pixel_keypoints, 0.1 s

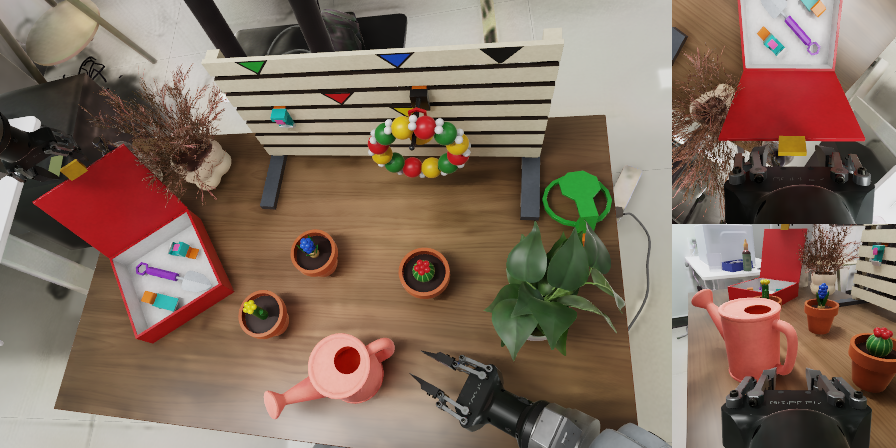R 129 214 754, -67 -22 71, 50 -84 21, 35. L -452 -95 847, 10 14 98, -85 53 1, 58. Camera 857, -26 -38 -89

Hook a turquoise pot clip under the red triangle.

R655767500575737499594685500 L183384495217432496253397496
